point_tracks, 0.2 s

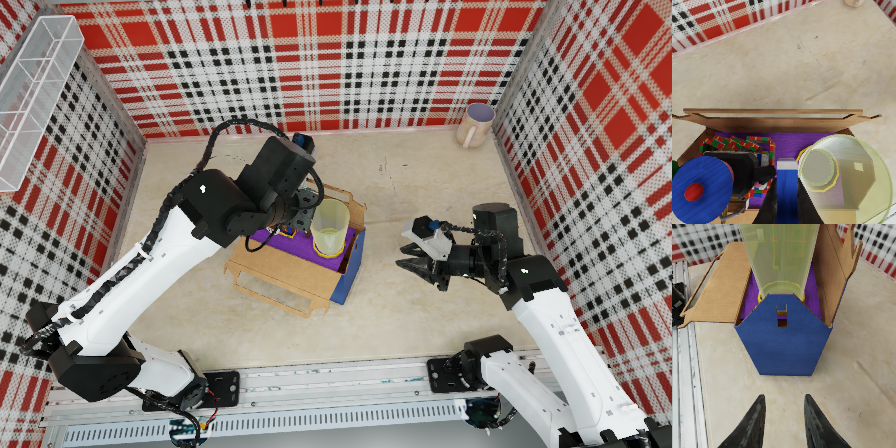R 135 66 716, -80 0 59, 36 -79 49, 29. L -63 -44 666, 25 -13 96, 92 33 -20, 12. Camera 874, 0 -52 -86
0: (465.8, 260.8, 0.645)
1: (400.7, 267.7, 0.704)
2: (407.4, 246.9, 0.728)
10: (274.4, 205.4, 0.551)
11: (309.6, 202.9, 0.662)
12: (293.9, 197.4, 0.669)

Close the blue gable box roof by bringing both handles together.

0: (465.8, 260.8, 0.645)
1: (400.6, 267.9, 0.704)
2: (407.4, 246.8, 0.729)
10: (275.4, 213.5, 0.571)
11: (308.4, 206.9, 0.682)
12: (298.9, 203.5, 0.687)
